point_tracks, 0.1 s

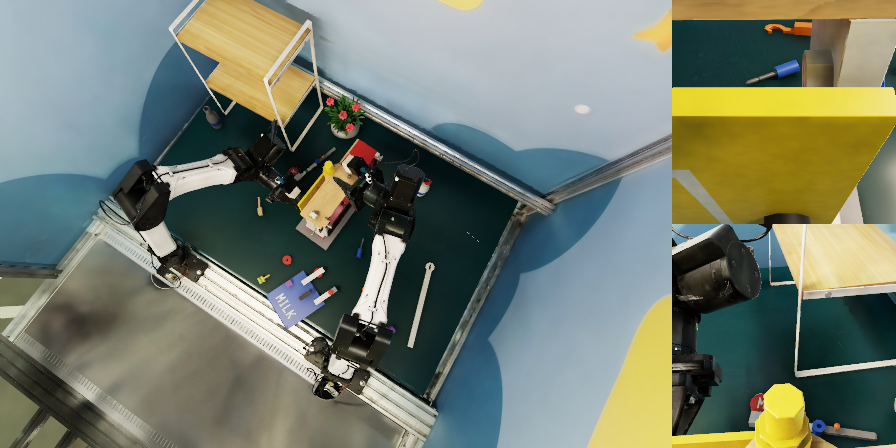R 19 -127 792, -71 -54 45, 65 -74 15, 40. L -107 -60 927, 73 62 29, -60 78 -18, 17. Camera 1007, 1 -21 -98
0: (380.0, 197.6, 0.738)
1: (335.9, 182.8, 0.787)
2: (351.2, 165.9, 0.796)
10: (268.8, 177.6, 0.893)
11: (296.6, 208.9, 0.924)
12: (304.2, 199.4, 0.930)

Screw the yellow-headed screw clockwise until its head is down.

0: (381.4, 197.3, 0.746)
1: (336.3, 183.3, 0.790)
2: (351.2, 165.8, 0.801)
10: (268.2, 177.4, 0.891)
11: (297.9, 206.5, 0.923)
12: (302.0, 201.4, 0.927)
